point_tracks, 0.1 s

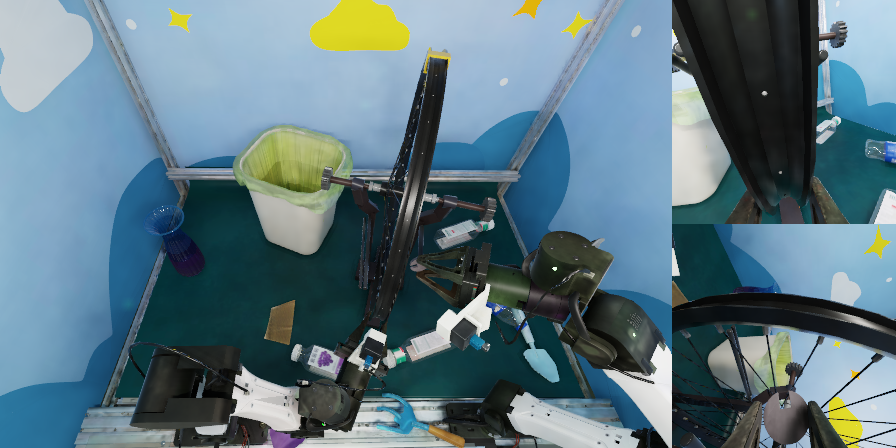R 143 70 524, -89 -18 41, -15 -75 -65, 32. L 79 193 652, 41 -79 46, 91 41 -11, 31. Camera 870, 3 -62 -79
0: (508.4, 287.2, 0.475)
1: (424.9, 278.0, 0.541)
2: (425.9, 256.7, 0.508)
10: (352.1, 381.5, 0.597)
11: (387.3, 326.5, 0.649)
12: (364.0, 315.2, 0.655)

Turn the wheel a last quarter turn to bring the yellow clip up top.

0: (508.3, 287.4, 0.475)
1: (424.8, 277.3, 0.540)
2: (425.7, 257.8, 0.509)
10: (350.7, 380.3, 0.610)
11: (385.5, 326.7, 0.662)
12: (364.5, 316.1, 0.668)
